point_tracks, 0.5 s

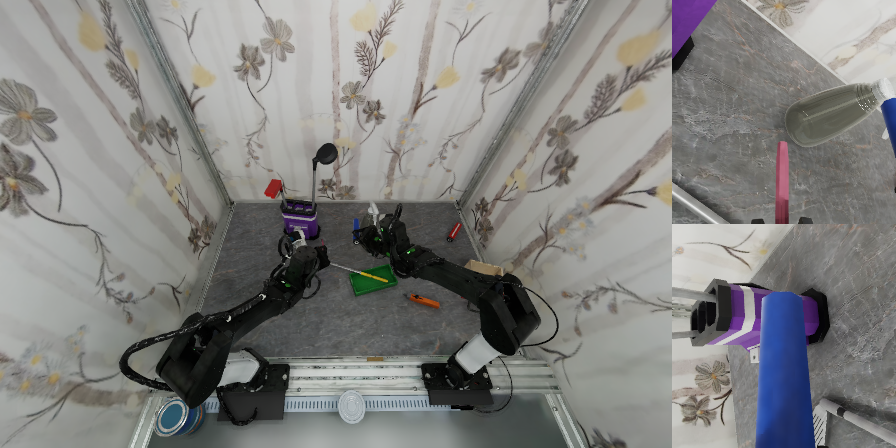R 75 39 865, -58 -23 78, 52 63 57, 24. L -47 89 846, 34 -40 85, 74 -45 -50, 14. Camera 897, 1 -63 -78
0: (382.4, 245.4, 0.771)
1: (354.5, 231.2, 0.852)
2: (360.4, 238.9, 0.878)
10: (306.8, 269.4, 0.743)
11: (325.7, 248.0, 0.837)
12: (318.6, 252.0, 0.854)

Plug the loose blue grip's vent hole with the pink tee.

0: (372.3, 234.7, 0.794)
1: (344.5, 216.4, 0.851)
2: (345.8, 219.6, 0.867)
10: (312.8, 267.9, 0.725)
11: (333.9, 244.8, 0.810)
12: (329.9, 246.7, 0.822)
